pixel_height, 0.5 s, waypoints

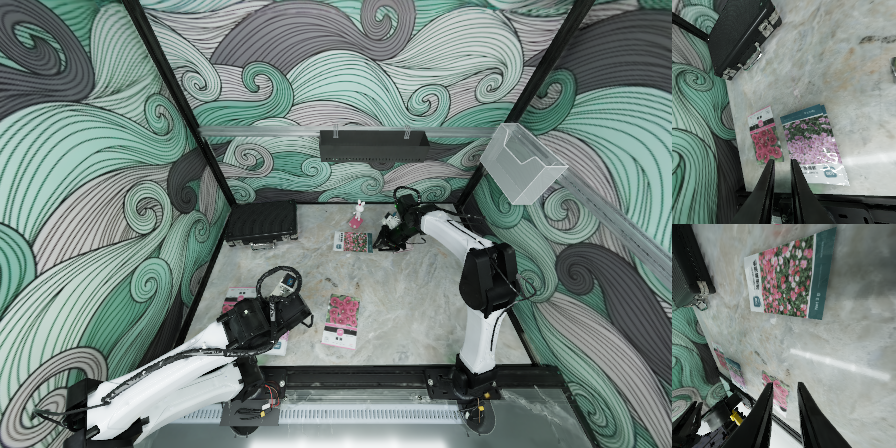R 157 682 460, -55 83 6, 83 56 -5, 21. L -190 628 222, -26 77 59, 83 49 -28, 15. Camera 795, 0 77 64, 100 0 0

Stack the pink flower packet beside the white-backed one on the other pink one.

R390240096496498492501 L287318140487534515501
